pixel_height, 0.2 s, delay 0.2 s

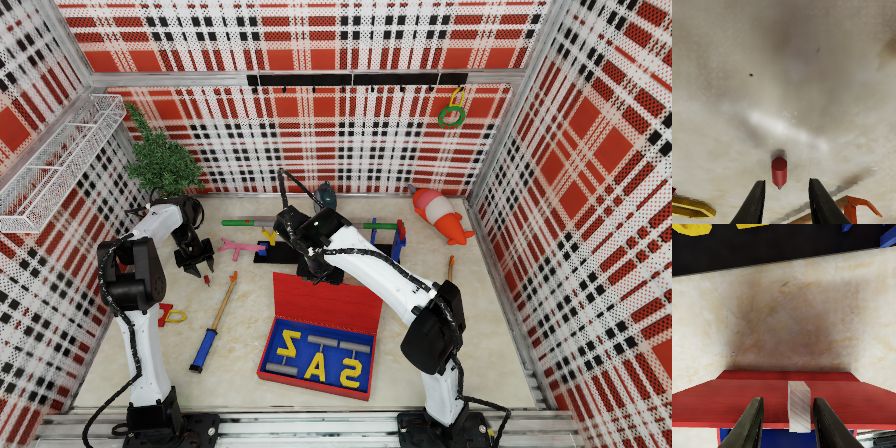R -25 683 418, 4 96 27, 99 0 -16, 35. L -392 846 532, 9 99 -13, 88 -2 47, 32. Camera 882, 0 76 65, 100 0 0

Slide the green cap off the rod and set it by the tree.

R334271261528498497501 L201261080512524491499
